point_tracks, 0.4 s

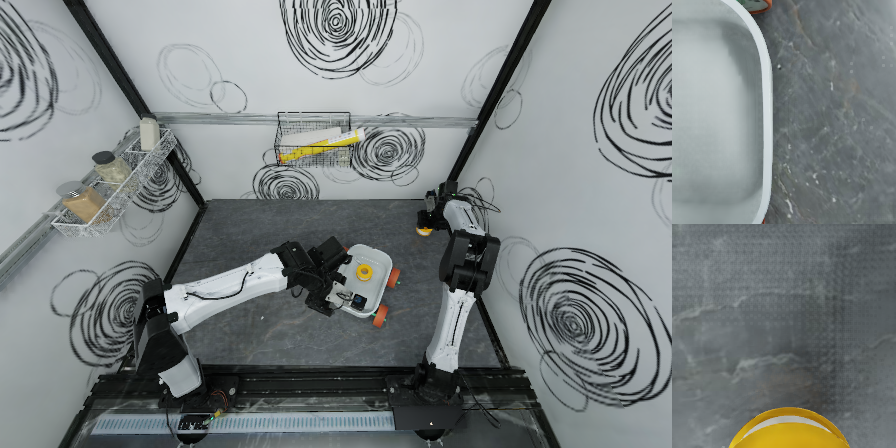R 364 2 944, -2 26 96, 100 4 0, 57. L 0 214 649, 35 59 73, -41 80 -45, 58. Camera 802, 1 -64 -77
0: (439.0, 215.8, 0.828)
1: (416.4, 224.2, 0.943)
2: (435.3, 225.0, 0.944)
10: (318.2, 283.2, 0.561)
11: (329.9, 314.3, 0.631)
12: (341.4, 287.8, 0.666)

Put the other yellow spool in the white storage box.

0: (424.0, 220.3, 0.743)
1: (407.3, 234.2, 0.852)
2: (417.0, 235.5, 0.851)
10: (276.1, 290.4, 0.587)
11: (296.0, 335.0, 0.606)
12: (315.4, 297.6, 0.670)
